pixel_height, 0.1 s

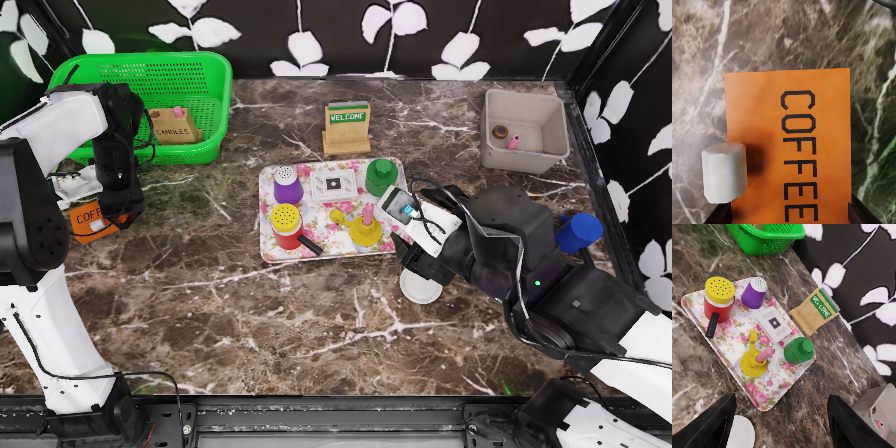R 112 500 265, -44 55 71, 56 -45 70, 65. L -396 667 367, -34 92 -18, -45 1 89, 62. Camera 719, 1 89 45, 100 -1 0

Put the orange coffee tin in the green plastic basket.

R413217219500500500501 L119210052499501500488
